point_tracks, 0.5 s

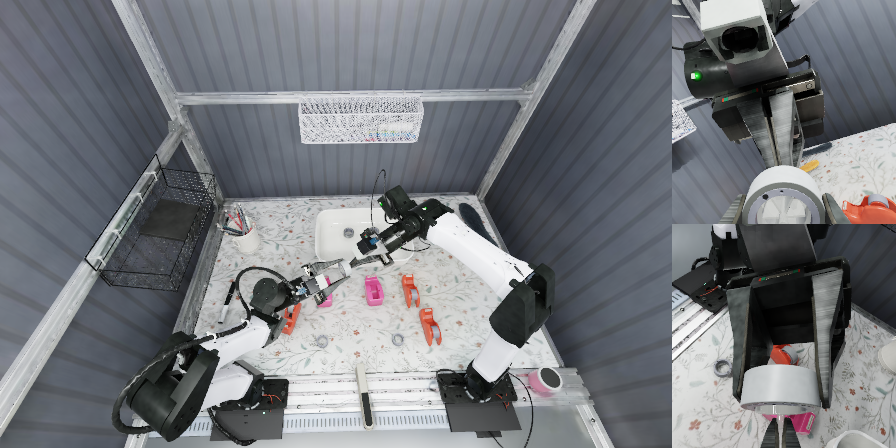R 45 103 705, -79 56 22, -48 -81 33, 4. L 14 116 694, 91 -41 3, 41 91 -8, 43. Camera 886, -1 -63 -77
0: (392.9, 238.4, 0.678)
1: (355.9, 268.3, 0.701)
2: (351.3, 260.3, 0.709)
10: (298.1, 289.7, 0.690)
11: (346.7, 281.3, 0.691)
12: (336.5, 258.5, 0.696)

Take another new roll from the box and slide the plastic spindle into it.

0: (393.4, 238.1, 0.672)
1: (355.6, 267.0, 0.698)
2: (351.8, 260.2, 0.705)
10: (297.9, 289.5, 0.688)
11: (346.3, 280.4, 0.688)
12: (336.5, 258.7, 0.692)
